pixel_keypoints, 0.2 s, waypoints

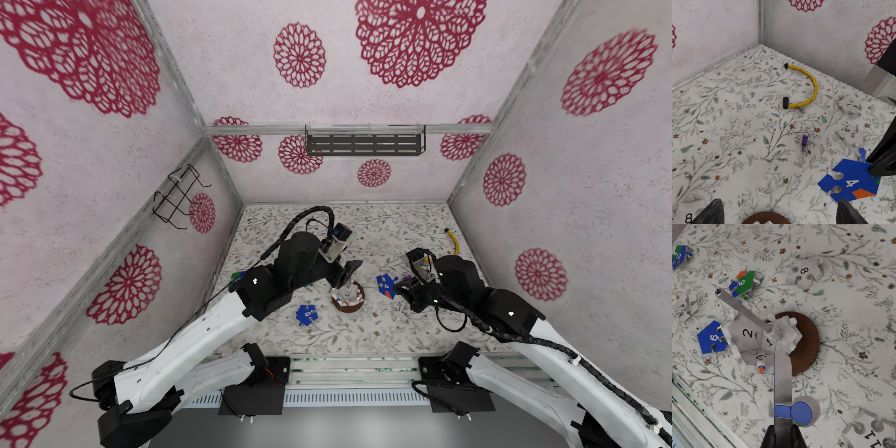R 177 181 583, -60 9 80, 77 -20 60, 8. L 40 84 543, 75 -15 65, 60 57 -57, 62. Camera 799, 0 -64 -77

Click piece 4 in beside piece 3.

R606621534565608544569603532 L482566502525563523507540513
